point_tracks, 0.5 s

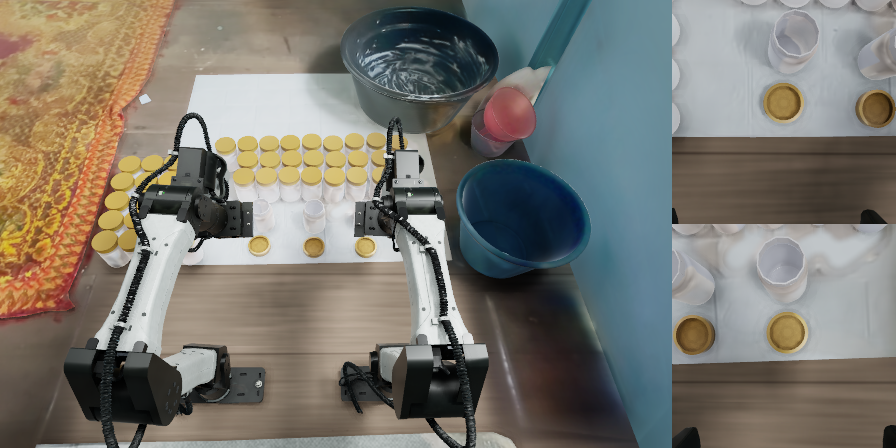R 97 2 828, -9 11 99, 99 6 9, 87. L -219 2 811, 7 12 99, 100 -6 -6, 87. Camera 891, 3 -55 -83
0: (396.6, 217.2, 0.709)
1: (357.1, 223.2, 0.823)
2: (407.6, 226.3, 0.832)
10: (205.8, 216.9, 0.692)
11: (254.7, 223.6, 0.807)
12: (203.3, 226.6, 0.814)

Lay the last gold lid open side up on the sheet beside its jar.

0: (396.8, 217.4, 0.699)
1: (354.7, 223.2, 0.811)
2: (405.8, 226.5, 0.824)
10: (205.6, 217.0, 0.692)
11: (254.9, 223.5, 0.807)
12: (203.0, 226.6, 0.814)
